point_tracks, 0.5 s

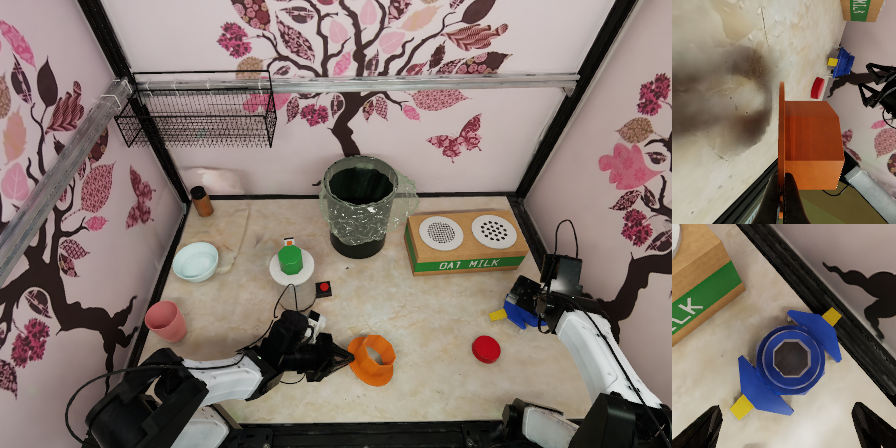R 487 187 852, 37 16 92, 80 45 -40, 91. L 29 309 824, 87 19 45, 44 -72 -54, 4. Camera 905, -1 -65 -76
0: (549.1, 305.4, 0.742)
1: (517.1, 290.5, 0.874)
2: (564.9, 315.6, 0.830)
10: (300.8, 357.1, 0.770)
11: (350.9, 355.4, 0.818)
12: (346.2, 360.8, 0.831)

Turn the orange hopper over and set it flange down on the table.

0: (549.0, 305.4, 0.742)
1: (517.0, 290.5, 0.874)
2: (564.9, 315.7, 0.830)
10: (274.4, 353.7, 0.770)
11: (328.3, 356.0, 0.801)
12: (325.2, 359.3, 0.815)
